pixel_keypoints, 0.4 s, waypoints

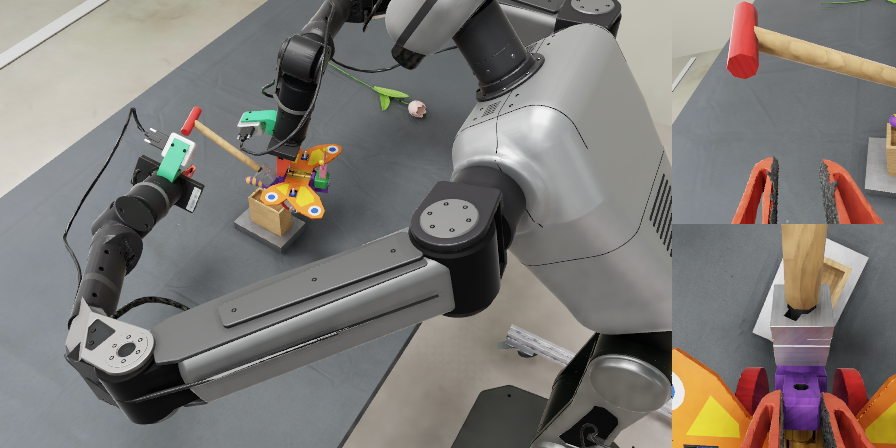R -92 -100 1172, -22 66 72, 19 -69 69, 16. L -255 -92 1092, 15 -42 89, 89 44 7, 18. Camera 983, 0 -67 -74

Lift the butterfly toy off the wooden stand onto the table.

R489342504479432502476421492 L320459500360426500337409500
